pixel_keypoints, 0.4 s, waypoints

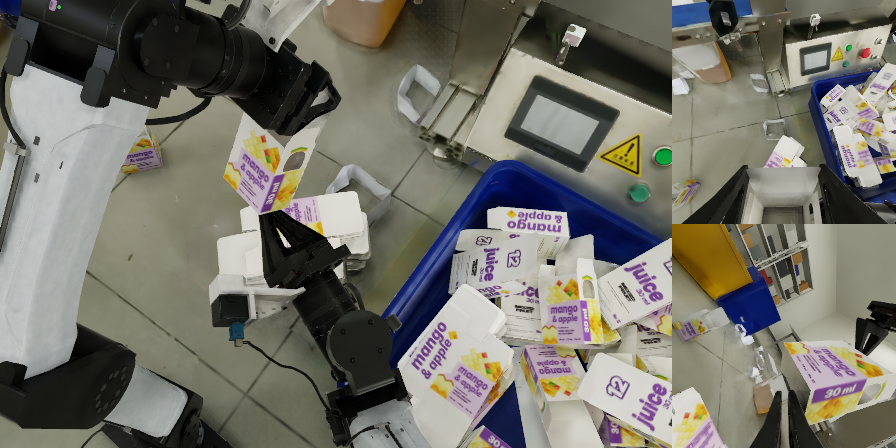R -74 -10 618, -53 -83 18, 46 -46 -76, 8. L -28 -139 541, 53 -5 84, 66 65 -38, 63. Camera 802, 0 -46 -89

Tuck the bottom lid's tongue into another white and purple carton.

R514672482451541486462522480 L386253500498323502447258498
